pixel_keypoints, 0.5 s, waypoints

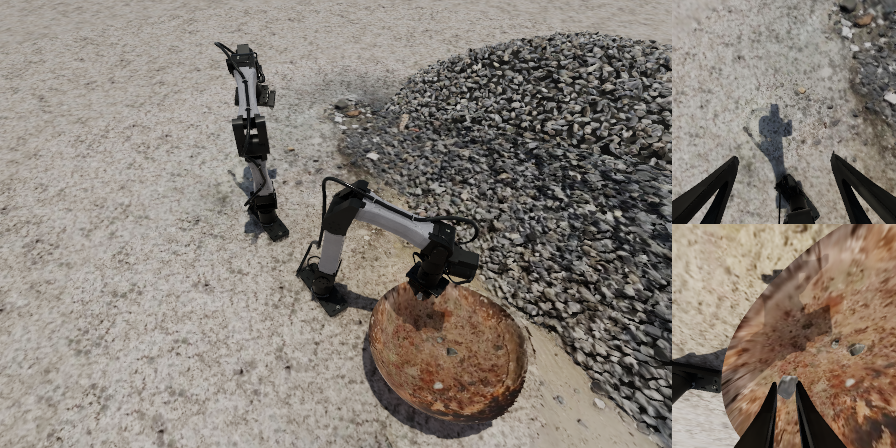R 240 201 1103, -3 66 75, 75 51 -42, 17. L -280 -424 1407, 3 23 97, 100 5 -4, 92. Camera 1087, 0 -66 -75

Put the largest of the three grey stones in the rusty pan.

R597625486586651488593663487
